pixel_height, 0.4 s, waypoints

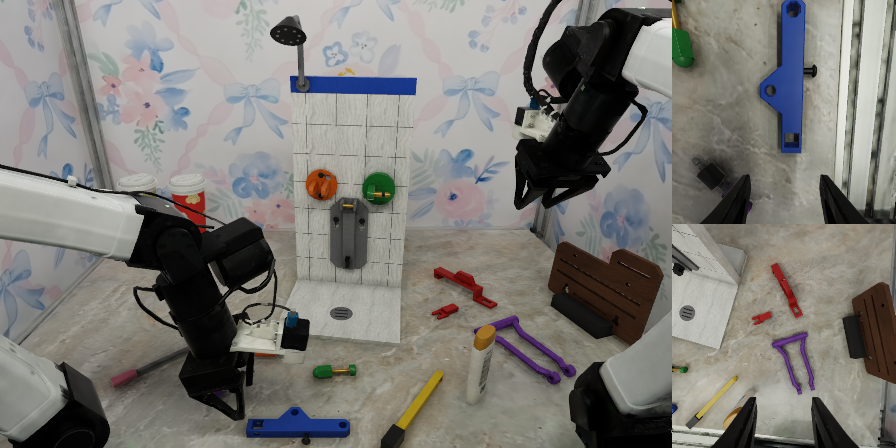R 291 210 575, -7 88 46, 99 1 13, 39. L -122 421 413, 26 97 2, 1 1 -100, 50. Camera 484, 0 40 92, 100 -1 0

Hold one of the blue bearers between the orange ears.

R535200274500500500501 L240400059499503500499
